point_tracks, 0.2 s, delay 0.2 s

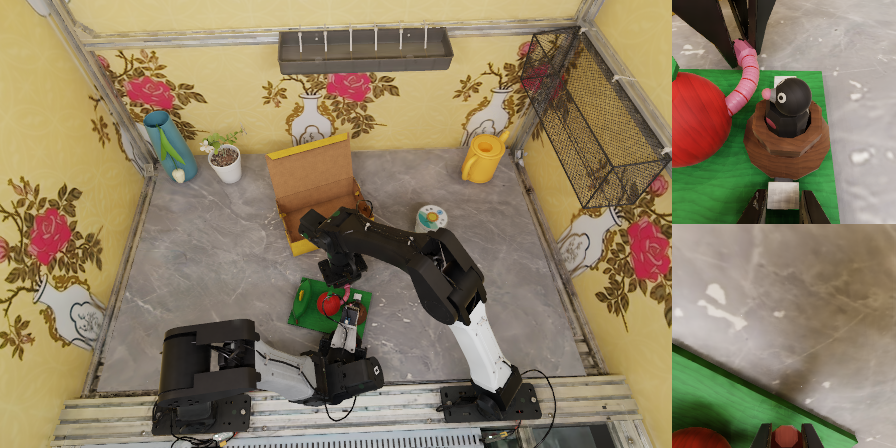R 23 145 963, 8 57 82, 92 -36 16, 15. L 30 251 904, 22 -36 90, 96 22 -15, 18. Camera 919, -2 -55 -84
0: (342.3, 258.4, 0.864)
1: (338.8, 284.9, 0.960)
2: (351.7, 279.5, 0.966)
10: (337.9, 367.2, 0.796)
11: (356.8, 333.5, 0.902)
12: (341.3, 329.3, 0.907)

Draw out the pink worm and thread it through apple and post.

0: (342.0, 262.3, 0.859)
1: (339.0, 286.1, 0.957)
2: (347.0, 285.4, 0.958)
10: (337.4, 367.6, 0.796)
11: (353.2, 334.1, 0.904)
12: (345.0, 331.7, 0.907)
